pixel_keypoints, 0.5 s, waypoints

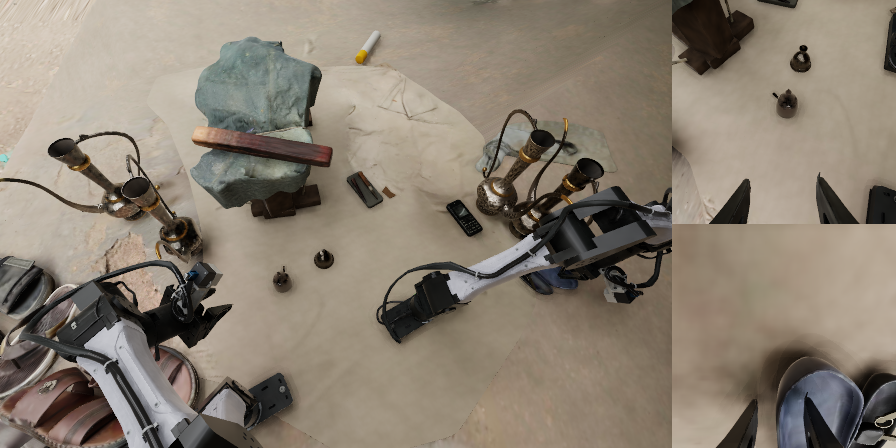R 597 123 851, -18 50 85, -83 39 -40, 30. L -233 151 651, 49 -13 86, 74 58 -33, 45. Camera 823, 0 -48 -88

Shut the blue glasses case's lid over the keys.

R767543505730566503722577507 L326650500394632499372597501
